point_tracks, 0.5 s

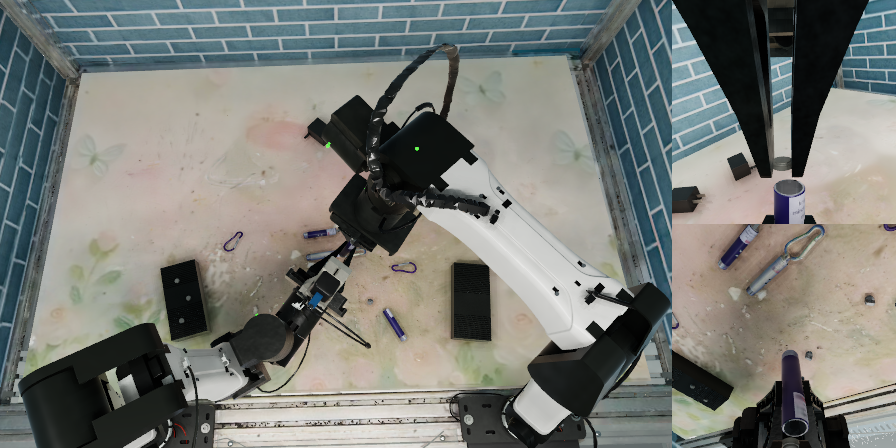R 28 19 653, -25 39 89, 81 59 -3, 7. L 16 40 691, 59 -78 22, 80 60 -1, 12. Camera 828, -2 -34 -94
0: (383.9, 201.3, 0.547)
1: (347.9, 231.5, 0.653)
2: (362.9, 242.5, 0.653)
10: (299.2, 314.8, 0.665)
11: (354.9, 256.6, 0.691)
12: (338.3, 244.1, 0.691)

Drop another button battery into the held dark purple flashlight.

0: (383.4, 204.3, 0.552)
1: (350.2, 235.4, 0.659)
2: (361.2, 243.5, 0.658)
10: (299.2, 314.8, 0.665)
11: (351.8, 254.3, 0.691)
12: (341.4, 246.5, 0.691)
